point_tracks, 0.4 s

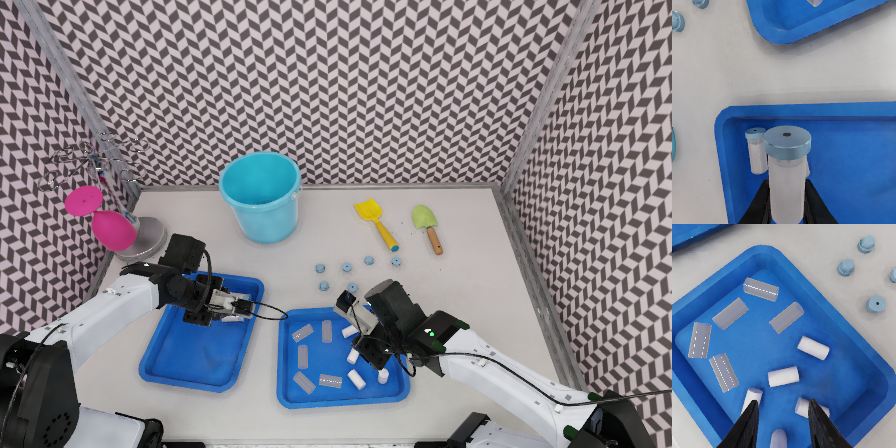R 51 238 802, -44 28 85, 59 -62 51, 36. L -247 189 878, 34 39 86, -20 92 -34, 22. Camera 881, -1 -64 -77
0: (393.6, 337.4, 0.700)
1: (352.9, 350.0, 0.788)
2: (368.2, 328.9, 0.817)
10: (191.5, 295.4, 0.775)
11: (223.8, 317.0, 0.871)
12: (229.3, 298.4, 0.885)

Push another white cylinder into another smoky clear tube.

0: (391.6, 342.8, 0.702)
1: (377.9, 376.4, 0.782)
2: (390.1, 353.3, 0.811)
10: (181.4, 295.8, 0.796)
11: (203.1, 331.2, 0.871)
12: (209.0, 316.2, 0.895)
